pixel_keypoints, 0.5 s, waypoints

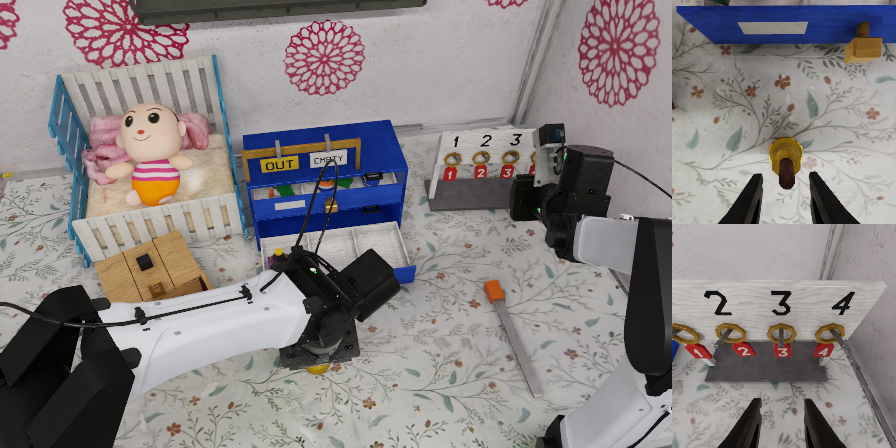R 318 -67 873, -4 -36 93, 100 -4 2, 33. L -29 176 754, -7 35 93, 99 -12 12, 36. Camera 745, 0 -66 -76

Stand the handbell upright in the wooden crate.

R719475500671441500705439500 L483667516501681513461691513
